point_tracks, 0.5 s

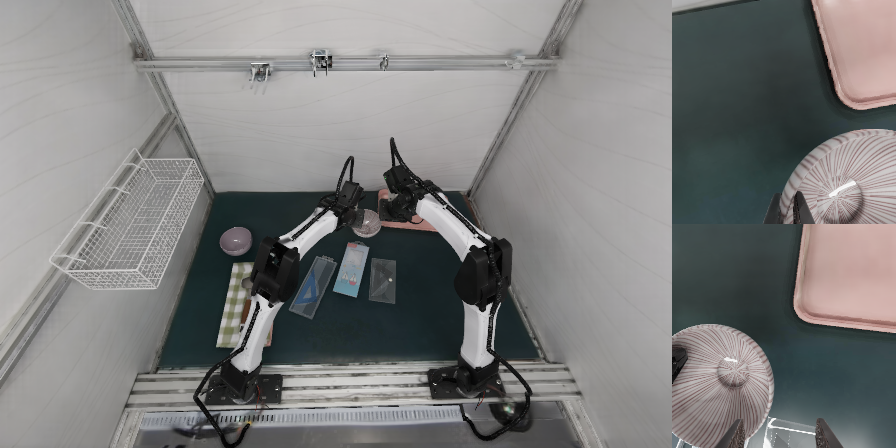R 176 -28 930, -11 20 97, 99 6 10, 41. L 63 -22 997, 26 5 96, 94 19 -27, 6. Camera 877, 0 -64 -77
0: (399.8, 206.7, 0.813)
1: (379.1, 215.2, 0.927)
2: (396.5, 216.4, 0.933)
10: (345.9, 215.6, 0.882)
11: (356.9, 218.7, 0.994)
12: (349.9, 217.4, 1.001)

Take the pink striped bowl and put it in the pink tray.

0: (399.8, 206.7, 0.813)
1: (379.0, 215.2, 0.927)
2: (396.6, 216.4, 0.933)
10: (346.7, 214.2, 0.877)
11: (357.3, 216.7, 0.989)
12: (352.0, 215.7, 0.995)
